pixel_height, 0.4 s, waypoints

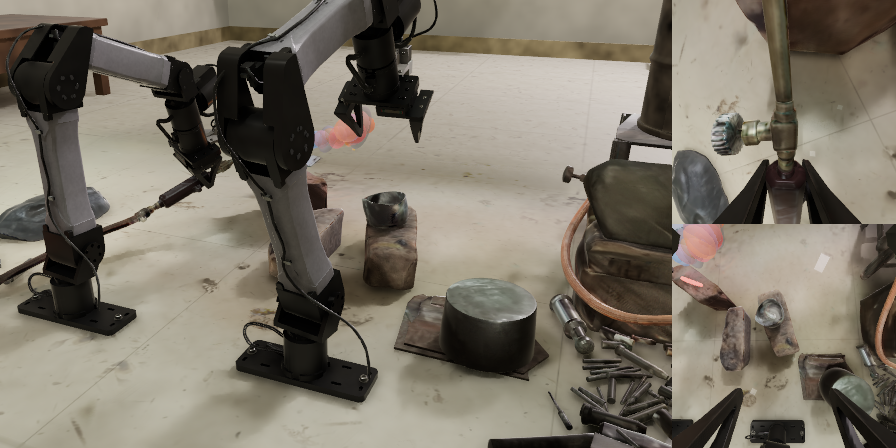R 84 250 973, 19 87 47, 93 0 -37, 92. L -273 418 1234, 9 92 39, 64 24 -73, 35. Camera 549, 0 39 92, 100 0 0

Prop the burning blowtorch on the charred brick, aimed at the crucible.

R388131299500500500501 L230204104494538506465
